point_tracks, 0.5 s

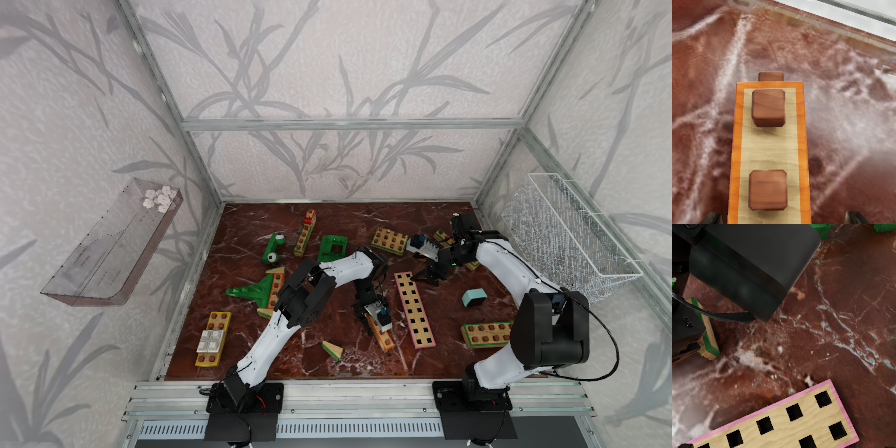R 247 133 847, -64 35 69, 29 -72 63, 84. L 127 324 852, 28 95 12, -91 31 -26, 54. Camera 886, -1 -64 -77
0: (451.9, 256.7, 0.764)
1: (414.1, 281.2, 0.814)
2: (417.6, 253.8, 0.880)
10: (366.2, 292.7, 0.837)
11: (366.2, 333.0, 0.842)
12: (386.9, 323.4, 0.861)

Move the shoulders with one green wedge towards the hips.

0: (451.9, 256.7, 0.764)
1: (414.1, 281.1, 0.814)
2: (417.6, 253.8, 0.879)
10: (367.1, 292.7, 0.841)
11: (367.5, 332.8, 0.847)
12: (388.1, 323.1, 0.865)
